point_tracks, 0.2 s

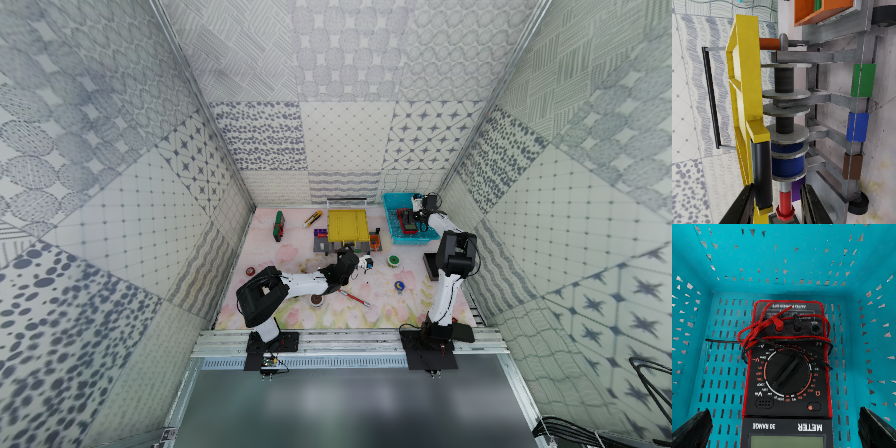R 423 -45 1056, -3 -5 100, 100 -5 3, 92. L 52 116 856, 17 -48 86, -2 87 49, 31. Camera 887, 0 -63 -77
0: (421.8, 216.3, 0.936)
1: (401.5, 216.5, 1.054)
2: (421.1, 215.6, 1.057)
10: (343.7, 267.4, 0.753)
11: (347.1, 254.0, 0.869)
12: (347.6, 244.9, 0.844)

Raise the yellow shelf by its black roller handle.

0: (423.1, 219.2, 0.928)
1: (402.4, 220.0, 1.046)
2: (422.3, 219.4, 1.049)
10: (344.9, 264.8, 0.755)
11: (348.8, 251.3, 0.869)
12: (349.2, 242.5, 0.844)
